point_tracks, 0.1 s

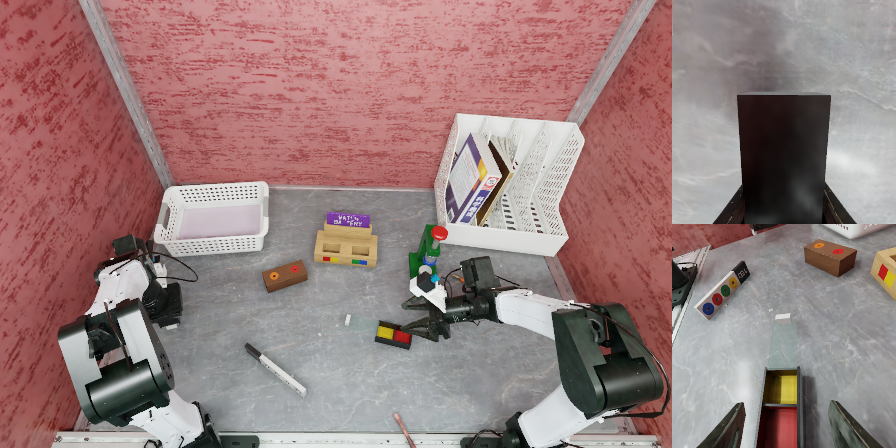R 164 215 874, -89 25 39, 17 -61 78, 64. L -388 211 878, -6 53 84, 95 -22 21, 44. Camera 884, 2 -64 -77
0: (460.3, 308.9, 0.827)
1: (406.9, 332.4, 0.841)
2: (407.9, 303.1, 0.907)
10: (149.6, 295.8, 0.777)
11: (182.3, 311.5, 0.884)
12: (153.4, 319.0, 0.871)

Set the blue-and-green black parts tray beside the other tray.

0: (456.1, 304.5, 0.817)
1: (400.1, 323.8, 0.826)
2: (404.7, 301.5, 0.901)
10: (158.4, 293.9, 0.763)
11: (182.3, 306.8, 0.873)
12: (173.3, 307.4, 0.871)
